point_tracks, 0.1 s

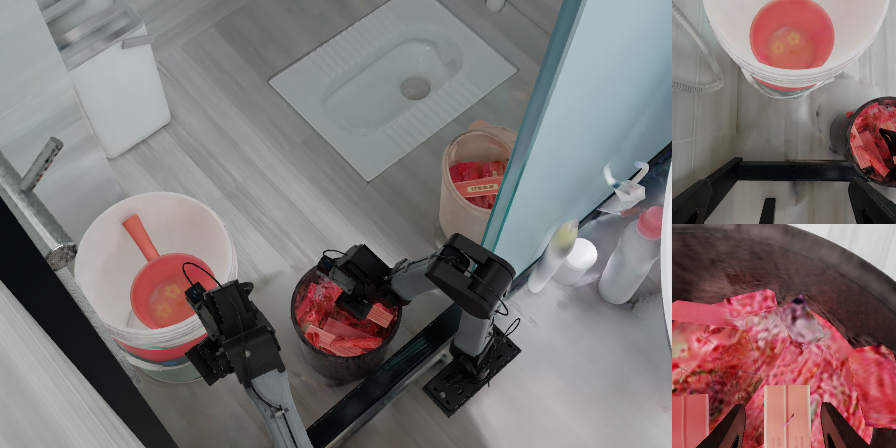R 23 158 1842, -41 18 89, 50 -78 39, 51. L -191 200 1440, -33 9 94, 75 -59 31, 92. Camera 1874, 0 -47 -89
0: (371.2, 290.4, 1.735)
1: (338.3, 309.8, 1.828)
2: (354.4, 283.2, 1.856)
10: (238.9, 344.6, 1.327)
11: (249.2, 320.8, 1.457)
12: (197.3, 362.5, 1.422)

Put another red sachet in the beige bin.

0: (374.1, 293.7, 1.743)
1: (342.4, 314.8, 1.836)
2: (358.6, 288.6, 1.865)
10: (238.8, 344.6, 1.327)
11: (249.1, 320.8, 1.457)
12: (197.2, 362.4, 1.422)
